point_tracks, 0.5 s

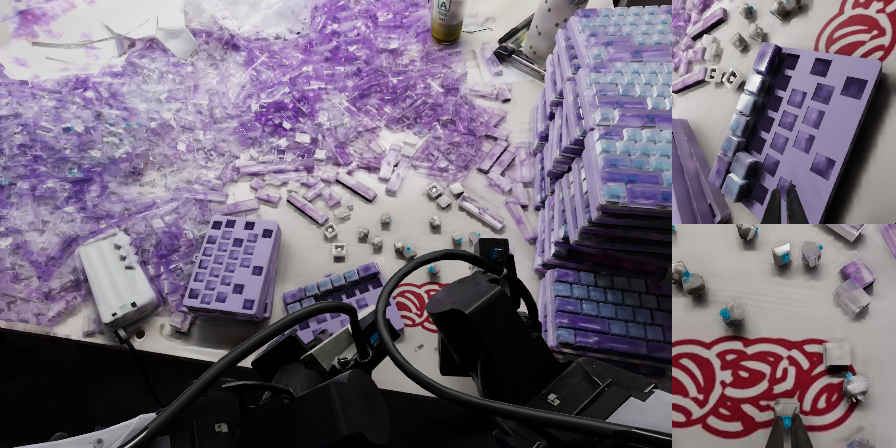R 167 118 542, 10 -14 98, 99 0 -10, 3. L -14 138 527, 23 -29 93, 65 75 7, 2. Camera 571, -7 -50 -86
0: (497.1, 363.8, 0.424)
1: (462.0, 319.2, 0.543)
2: (481.3, 319.7, 0.541)
10: (291.1, 406.4, 0.416)
11: (330.0, 345.8, 0.528)
12: (317.9, 332.2, 0.526)

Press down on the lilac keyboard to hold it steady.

0: (504.8, 303.5, 0.396)
1: (458.8, 271.3, 0.515)
2: (476.0, 271.0, 0.514)
10: (292.3, 407.3, 0.419)
11: (330.7, 348.8, 0.532)
12: (319.0, 335.3, 0.530)
